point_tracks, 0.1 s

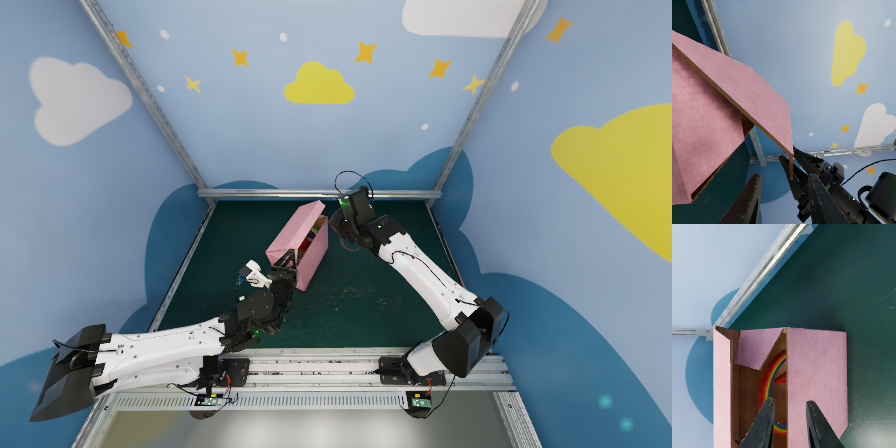R 0 -3 681, -39 -9 92, 67 66 35, 21. L -130 91 597, 14 -77 62, 11 -61 -78, 33. Camera 800, 2 -63 -78
0: (353.0, 227.1, 0.571)
1: (331.9, 219.1, 0.674)
2: (340.2, 227.3, 0.688)
10: (277.6, 297.3, 0.522)
11: (290.3, 251.2, 0.576)
12: (291.4, 260.3, 0.618)

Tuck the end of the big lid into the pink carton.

0: (353.1, 227.0, 0.571)
1: (331.9, 219.0, 0.674)
2: (340.4, 227.4, 0.688)
10: (280.4, 290.8, 0.528)
11: (293.0, 245.8, 0.582)
12: (294.2, 255.4, 0.624)
